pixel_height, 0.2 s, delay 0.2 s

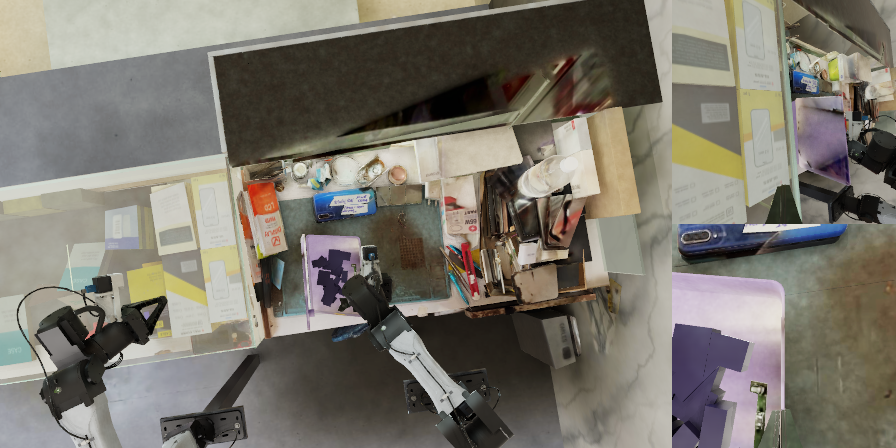R 66 1240 -64, -15 86 49, 99 12 9, 3. L -353 1017 -111, 58 61 54, 70 -71 4, 0. Camera 1298, 0 100 4, 100 0 0

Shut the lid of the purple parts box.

R359274110500500502497 L161302281500500500500
